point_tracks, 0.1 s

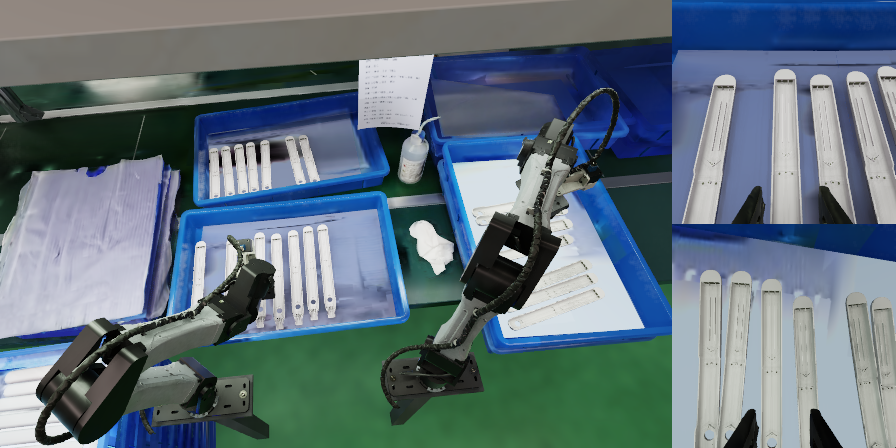R 469 -30 877, 50 39 77, 21 81 -55, 34. L -195 117 954, -6 -31 95, 99 -11 3, 36. Camera 939, -2 -55 -84
0: (539.4, 185.3, 0.784)
1: (538.5, 201.1, 0.892)
2: (550.6, 220.2, 0.862)
10: (248.9, 295.5, 0.840)
11: (267.6, 270.6, 0.954)
12: (244.9, 273.2, 0.953)

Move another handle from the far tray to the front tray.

0: (539.5, 185.3, 0.784)
1: (538.5, 201.0, 0.892)
2: (550.6, 220.2, 0.862)
10: (237.9, 297.8, 0.784)
11: (257.9, 273.0, 0.901)
12: (234.3, 275.5, 0.898)
